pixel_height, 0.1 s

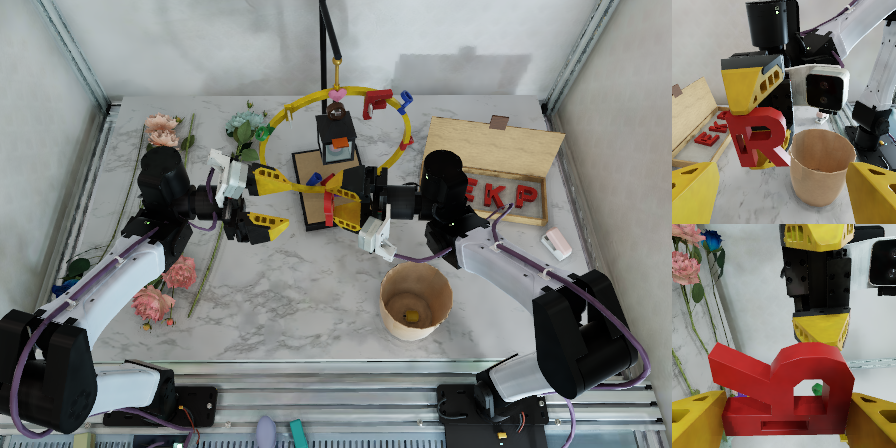R 1 683 441, -100 5 7, -4 -99 12, 57. L -78 653 414, 100 1 -1, -1 -2 -100, 63. Camera 950, 1 87 50, 100 -1 0

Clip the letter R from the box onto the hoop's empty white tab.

R333203284512495504459 L284204297500500500501
